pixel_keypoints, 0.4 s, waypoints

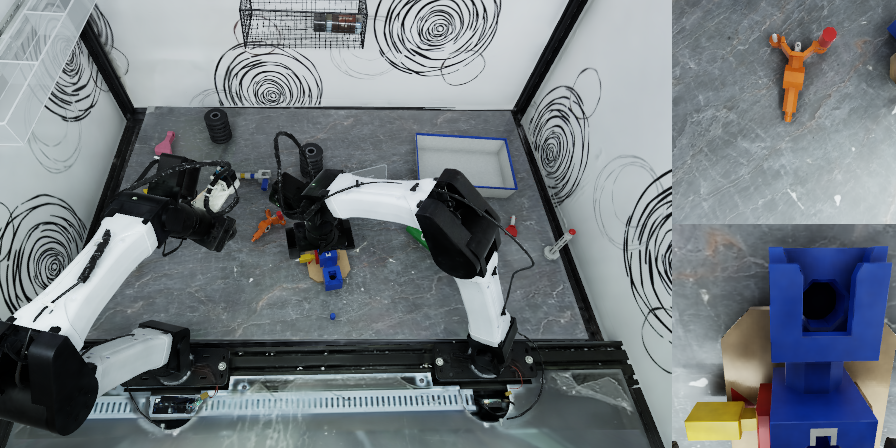R -37 56 915, -5 41 91, 98 -15 12, 93. L -233 8 827, 21 10 97, 88 42 -23, 50. Camera 860, 3 -53 -85

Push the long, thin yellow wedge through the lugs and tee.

R483510509457549507508535509 L353497500401518499371494501
